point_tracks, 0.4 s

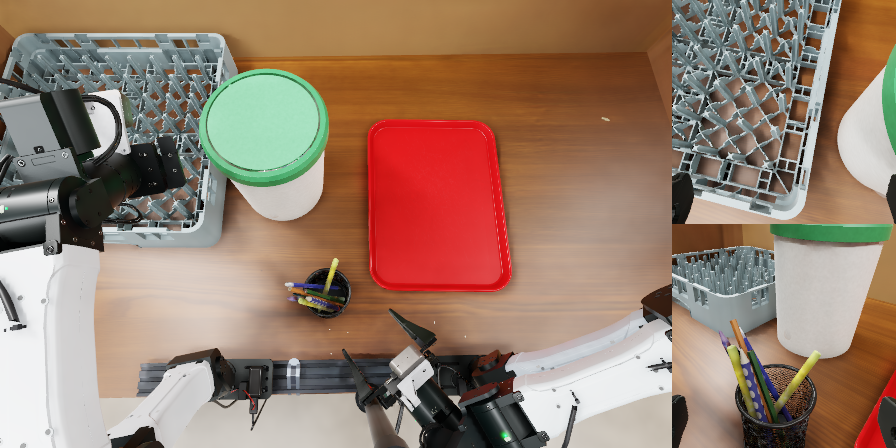R 55 173 567, -63 -68 37, 77 -61 17, 93. L -288 -93 543, -14 -36 92, 98 -20 7, 94. Camera 785, 0 -31 -95
0: (427.3, 402.9, 0.522)
1: (343.6, 360.3, 0.557)
2: (398.6, 311.9, 0.577)
10: (106.2, 181.3, 0.432)
11: (180.5, 154.0, 0.547)
12: (102.7, 168.1, 0.539)

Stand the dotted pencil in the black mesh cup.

0: (427.3, 404.3, 0.519)
1: (342.3, 362.3, 0.552)
2: (398.0, 312.6, 0.574)
10: (106.5, 181.3, 0.432)
11: (180.7, 153.7, 0.547)
12: (102.6, 168.0, 0.539)
